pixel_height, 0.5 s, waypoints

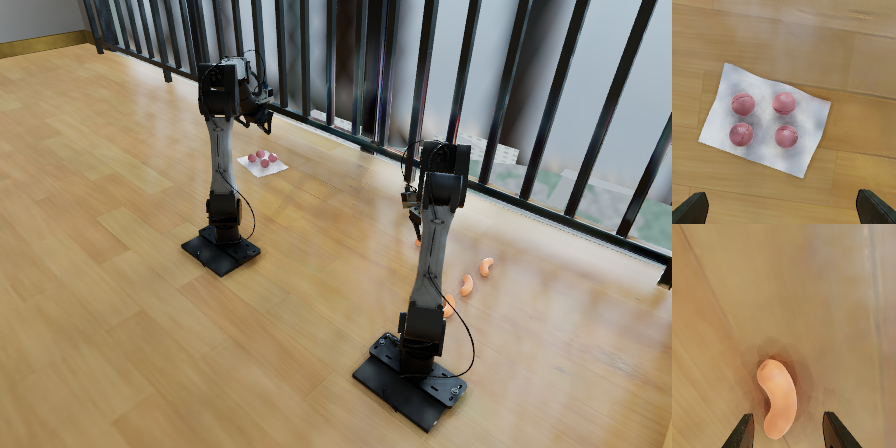R 261 747 994, 0 100 1, 85 0 52, 44. L -258 627 1432, 22 92 33, 84 0 -55, 92. Camera 788, 1 58 81, 100 -1 0

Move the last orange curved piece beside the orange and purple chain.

R426244015497498500499 L258128161500500500501
